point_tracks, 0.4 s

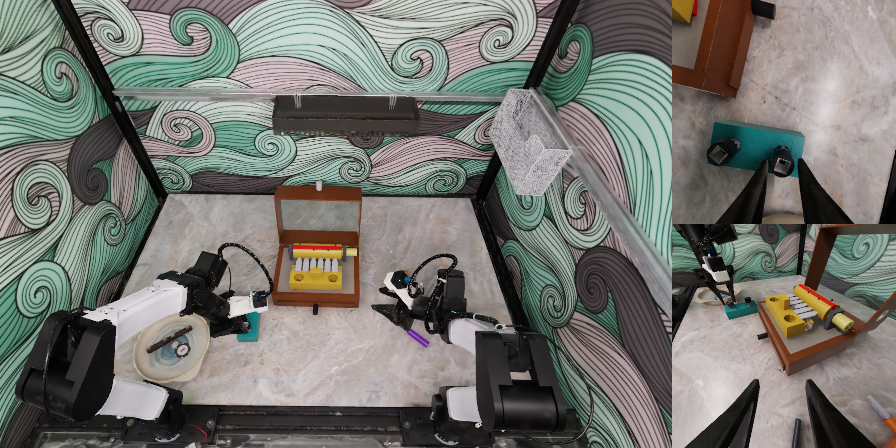R 111 190 883, -85 -7 52, 42 -68 60, 47. L -236 256 892, 40 54 74, 21 74 -64, 33. Camera 900, 1 -66 -75
0: (426.9, 308.8, 0.821)
1: (375.3, 310.2, 0.863)
2: (384.5, 288.8, 0.903)
10: (212.3, 307.6, 0.803)
11: (243.8, 334.2, 0.875)
12: (242.9, 315.2, 0.909)

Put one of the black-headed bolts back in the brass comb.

0: (426.9, 308.8, 0.821)
1: (375.3, 310.1, 0.864)
2: (384.4, 289.0, 0.903)
10: (212.4, 307.5, 0.803)
11: (243.6, 328.0, 0.886)
12: (243.3, 320.8, 0.899)
